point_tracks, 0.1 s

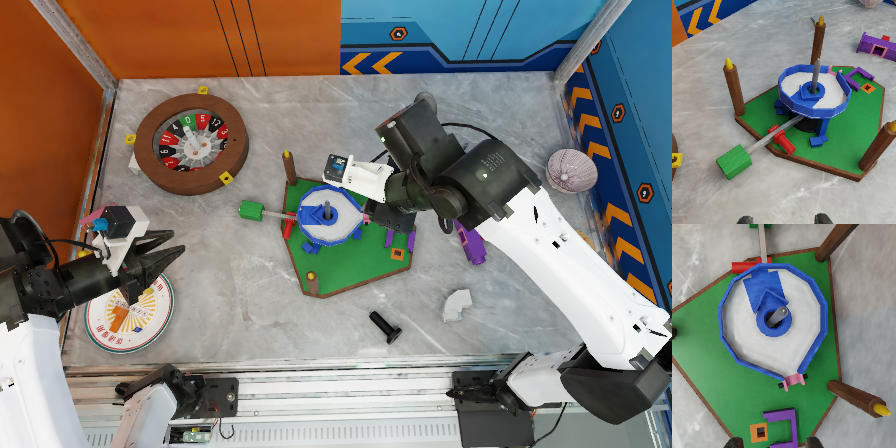R 56 -37 634, -40 6 92, 28 -94 18, 27. L -246 28 593, 69 -37 62, 64 72 -29, 27. Camera 837, 0 -36 -93
0: (414.2, 190.3, 0.524)
1: (367.0, 214.3, 0.630)
2: (374.6, 187.1, 0.638)
10: (84.6, 279.2, 0.519)
11: (179.8, 254.4, 0.587)
12: (163.7, 231.7, 0.600)

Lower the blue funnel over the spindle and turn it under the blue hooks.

0: (387.1, 194.2, 0.554)
1: (357.4, 224.7, 0.662)
2: (359.8, 197.7, 0.672)
10: (84.5, 279.1, 0.519)
11: (179.7, 254.2, 0.587)
12: (163.7, 231.6, 0.600)
